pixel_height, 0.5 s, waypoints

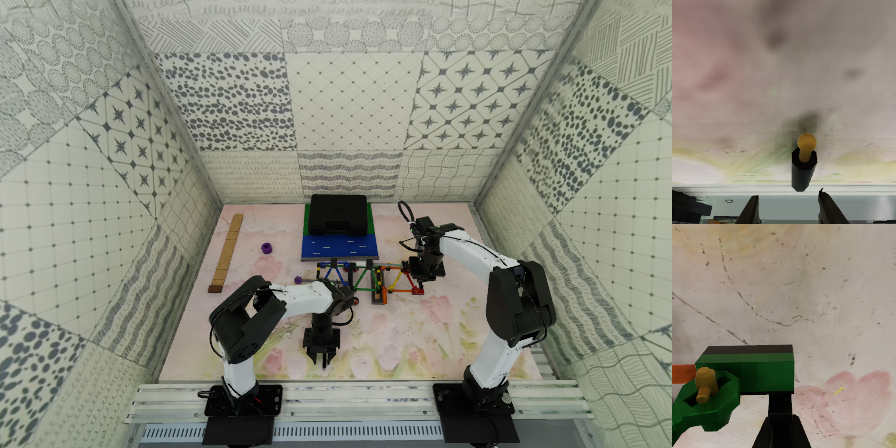R 273 797 426, 0 100 2, 100 0 -5, 10. L -48 849 193, -2 87 -50, 100 2 -2, 34. Camera 877, -1 77 64, 100 1 0

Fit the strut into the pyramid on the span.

R420279080500500500490 L324362017501498498501
